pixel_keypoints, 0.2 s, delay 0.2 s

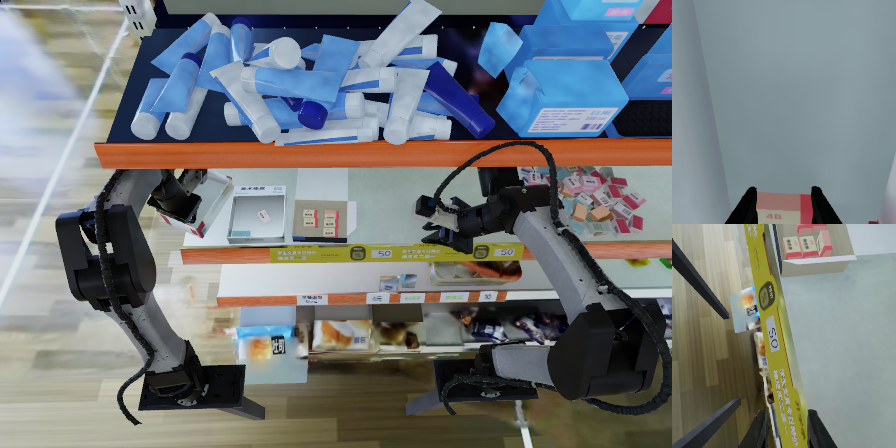R 194 21 814, -61 22 76, 18 -90 41, 27. L -362 -18 932, -6 40 91, 92 38 -11, 34. Camera 824, 1 -49 -87

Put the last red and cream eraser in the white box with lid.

R642495500590532499592498502 L333448488357481496345474492
